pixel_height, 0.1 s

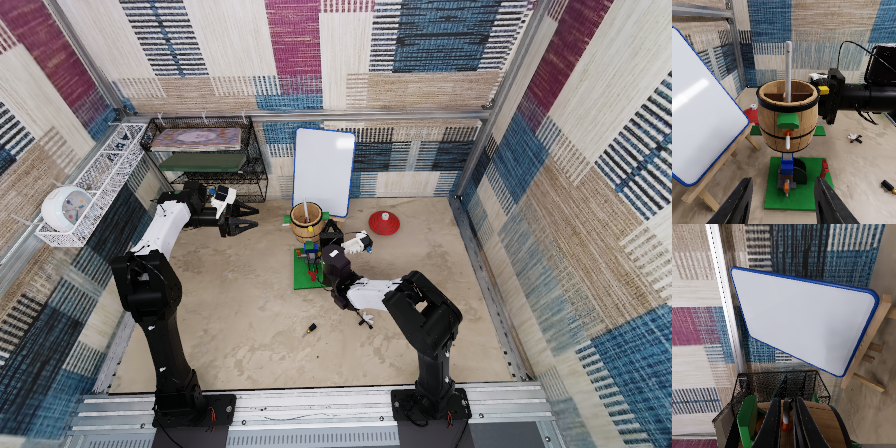R -22 692 553, -5 0 100, 0 100 0, 6. L -244 653 548, 98 15 10, 10 1 -100, 45. Camera 902, -1 78 62, 100 1 0

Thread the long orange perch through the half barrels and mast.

R331224210499500500511 L254217250500500500501
